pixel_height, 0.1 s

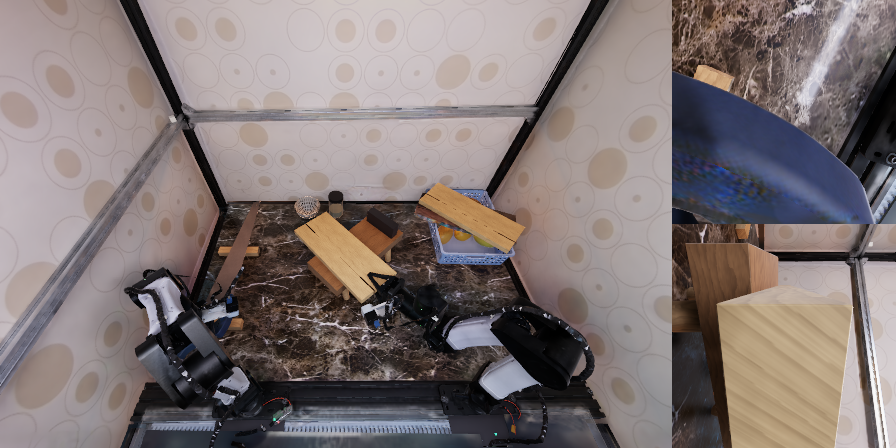R 103 737 410, -72 8 68, -5 -100 6, 19. L -351 785 265, 23 97 -9, 39 -18 -90, 28. Camera 891, -1 76 65, 100 1 0

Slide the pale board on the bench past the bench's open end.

R361281168505498503481 L212335107500500500472
